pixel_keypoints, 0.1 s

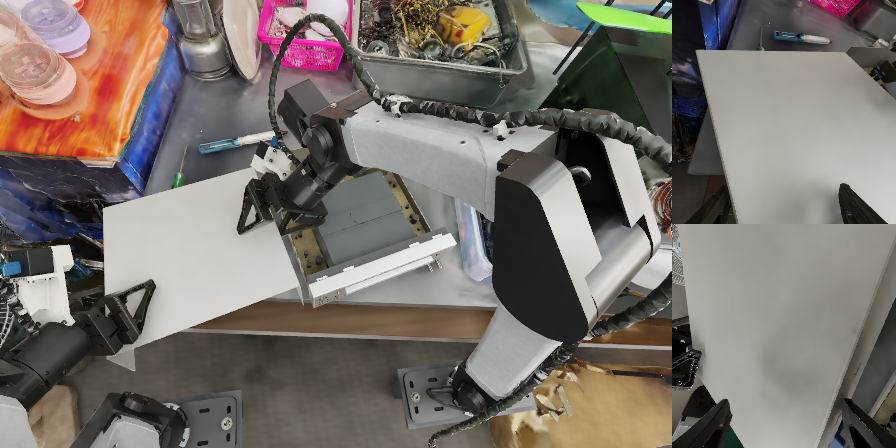R -113 7 522, -67 58 46, 60 5 80, 80. L -298 94 465, 17 -45 87, 96 -12 -26, 78. Camera 585, 6 -44 -89

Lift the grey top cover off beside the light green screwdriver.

R463427516387489504430489510 L233707534335600496293606526
